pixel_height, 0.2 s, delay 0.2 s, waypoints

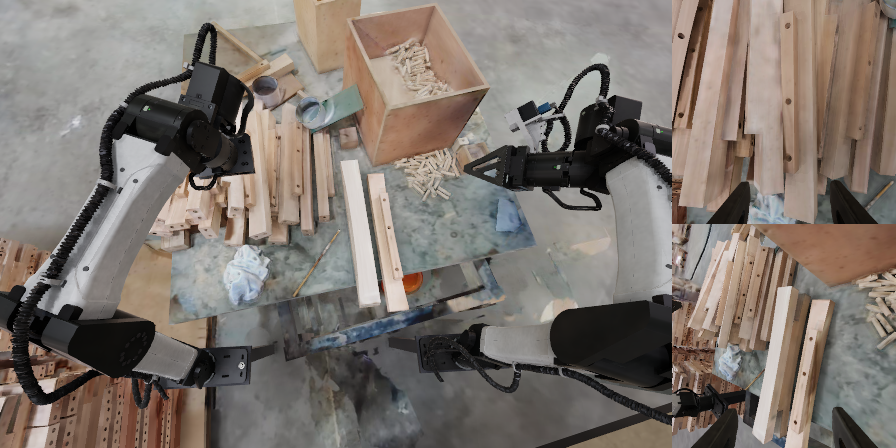R 282 469 293, -70 61 36, 71 66 26, 60. L -197 495 321, -11 90 42, 98 4 17, 52. Camera 735, 2 93 36, 100 -2 0

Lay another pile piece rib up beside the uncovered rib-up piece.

R476171267499500500501 L214154240499507495501
